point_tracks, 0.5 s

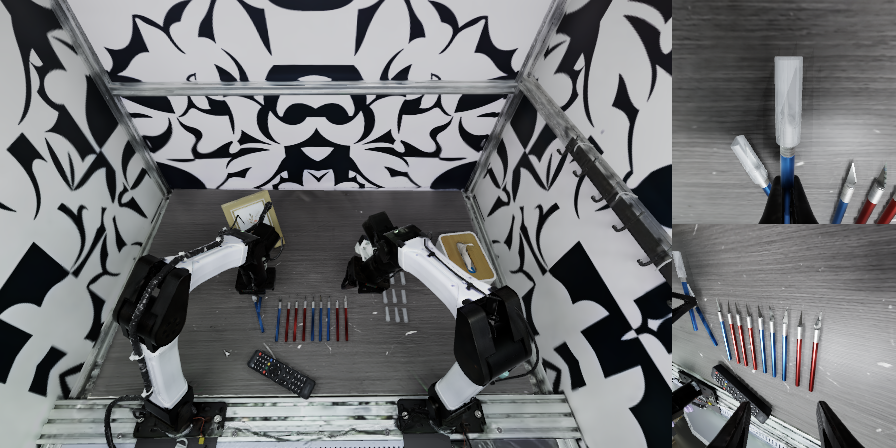R 45 165 839, -49 55 68, 87 30 38, 46. L -217 201 933, -2 64 77, 100 -1 4, 7. Camera 885, 1 -63 -78
0: (379.7, 265.6, 0.758)
1: (342.2, 284.2, 0.826)
2: (363.7, 290.0, 0.852)
10: (253.7, 271.7, 0.840)
11: (265.7, 293.2, 0.934)
12: (256.3, 293.4, 0.933)

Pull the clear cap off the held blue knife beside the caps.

0: (379.8, 265.6, 0.758)
1: (342.1, 284.3, 0.826)
2: (363.9, 290.1, 0.851)
10: (255.7, 274.9, 0.785)
11: (275.8, 295.7, 0.876)
12: (268.7, 296.5, 0.879)
